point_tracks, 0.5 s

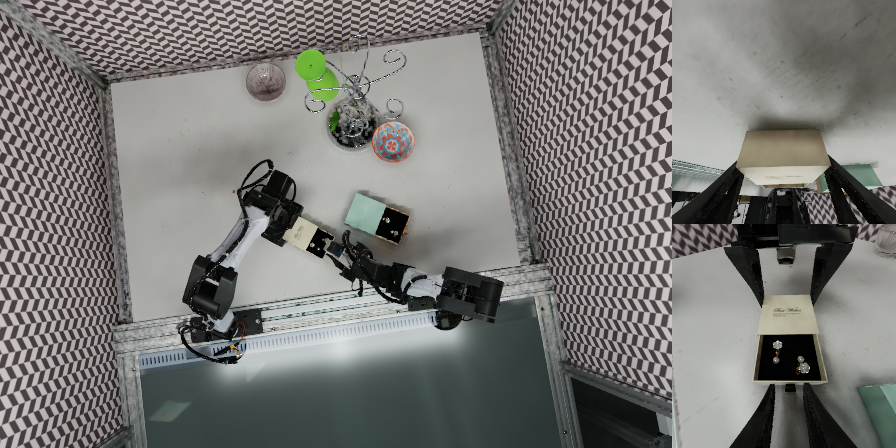R -8 75 1461, -73 -33 60, 49 -87 11, 28. L -126 10 1464, 28 25 93, 47 -88 10, 78. Camera 1495, 0 -10 -99
0: (366.3, 267.6, 1.389)
1: (329.0, 258.7, 1.458)
2: (337.5, 243.5, 1.463)
10: (274.1, 215.9, 1.353)
11: (299.2, 212.0, 1.469)
12: (282.2, 243.0, 1.460)

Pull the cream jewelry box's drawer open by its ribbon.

0: (369.7, 269.1, 1.379)
1: (333.0, 260.5, 1.452)
2: (341.5, 245.0, 1.456)
10: (274.1, 215.8, 1.354)
11: (300.5, 209.3, 1.471)
12: (280.7, 245.4, 1.459)
